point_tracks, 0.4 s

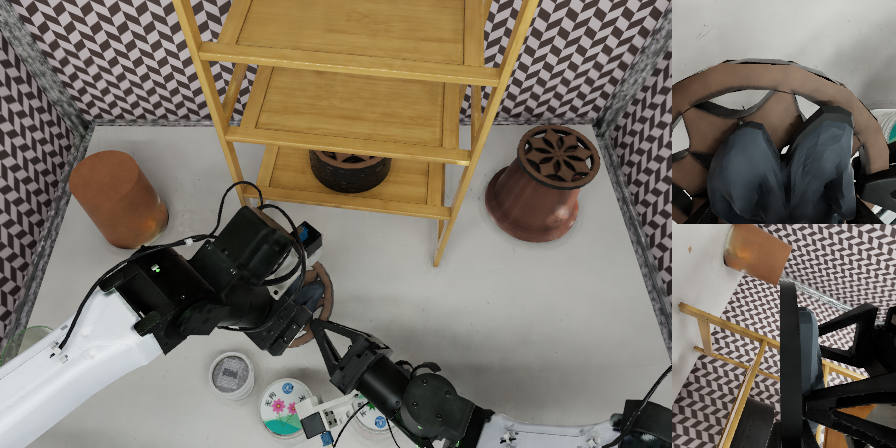R -19 139 663, -73 -57 38, -32 -21 -92, 9. L -73 112 665, 31 22 93, 73 57 -37, 73. Camera 830, -1 -51 -86
0: (390.6, 389.7, 0.617)
1: (325.6, 327.6, 0.676)
2: (318.2, 327.2, 0.649)
10: (238.0, 300.9, 0.554)
11: (306.3, 329.6, 0.647)
12: (258.4, 285.8, 0.682)

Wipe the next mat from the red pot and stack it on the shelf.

0: (396.1, 387.0, 0.607)
1: (330.3, 321.7, 0.661)
2: (325.6, 321.0, 0.643)
10: (201.5, 332.9, 0.534)
11: (265.1, 347.9, 0.636)
12: (238.3, 321.7, 0.655)
